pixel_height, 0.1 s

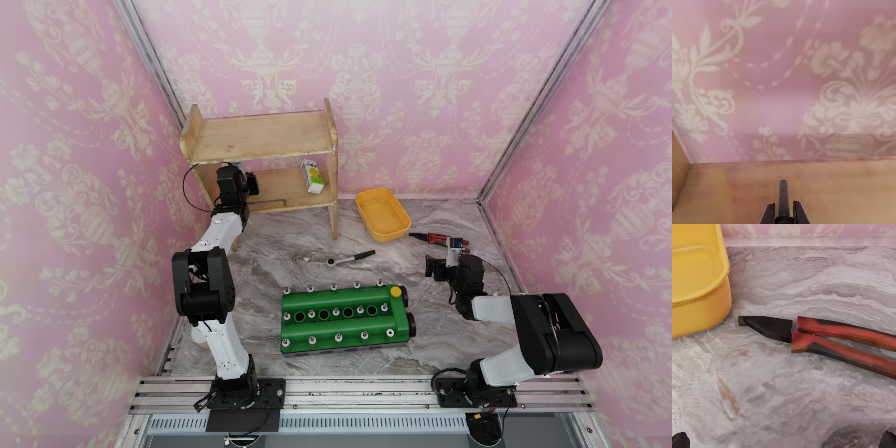R 353 797 503, -3 44 90, 100 2 3, 95. L -307 610 711, -14 23 96, 99 -1 14, 10. Camera 885, 0 77 63, 100 0 0

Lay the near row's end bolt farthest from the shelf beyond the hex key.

L245176255496500500490
